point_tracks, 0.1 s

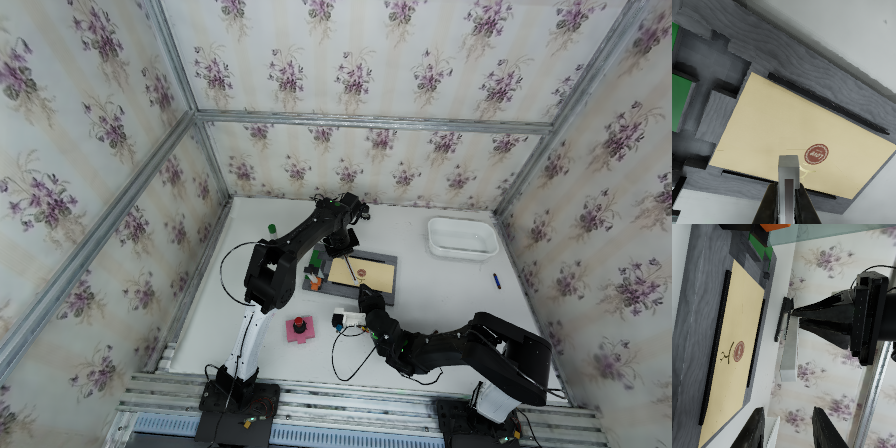R 83 198 851, -24 -57 79, -14 -78 -60, 30. L 29 103 953, 17 57 80, 93 -35 5, 12. Camera 889, 1 -65 -76
0: (378.5, 325.4, 0.757)
1: (364.9, 296.5, 0.867)
2: (363.5, 285.5, 0.836)
10: (338.8, 235.6, 0.857)
11: (349.2, 253.4, 0.954)
12: (340.3, 256.8, 0.953)

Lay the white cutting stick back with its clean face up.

0: (378.2, 328.9, 0.755)
1: (364.4, 297.8, 0.862)
2: (361.7, 288.0, 0.829)
10: (338.8, 235.3, 0.854)
11: (349.1, 253.1, 0.952)
12: (341.2, 256.2, 0.950)
